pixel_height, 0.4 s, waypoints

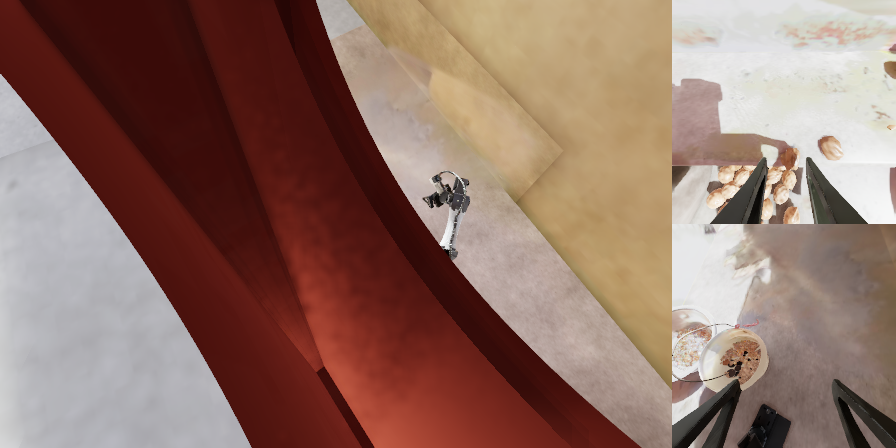R 470 1522 897, -42 69 58, 82 1 58, 93. L 136 1724 210, -58 71 -40, -57 0 82, 41. Camera 1904, 0 90 43, 100 0 0

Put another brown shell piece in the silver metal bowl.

R432194382 L364347149501500500501
